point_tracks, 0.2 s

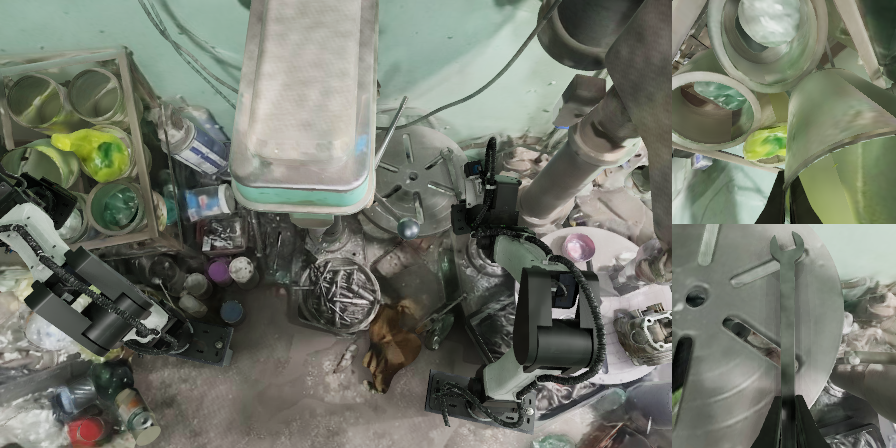R 279 -41 1108, -13 -30 95, 98 -18 8, 11. L -547 -65 992, -15 -29 94, -79 -54 -29, 4. Camera 1041, 0 -34 -94
0: (484.7, 221.4, 0.995)
1: (455.8, 206.7, 1.107)
2: (469.2, 204.3, 1.110)
10: (33.3, 206.8, 0.879)
11: (52.8, 187.7, 0.989)
12: (64.3, 194.4, 0.996)

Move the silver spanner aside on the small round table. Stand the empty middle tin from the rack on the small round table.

0: (490.4, 219.6, 0.985)
1: (465.1, 200.8, 1.096)
2: (474.1, 199.5, 1.096)
10: (28.6, 207.0, 0.860)
11: (48.7, 188.2, 0.970)
12: (58.5, 194.1, 0.977)
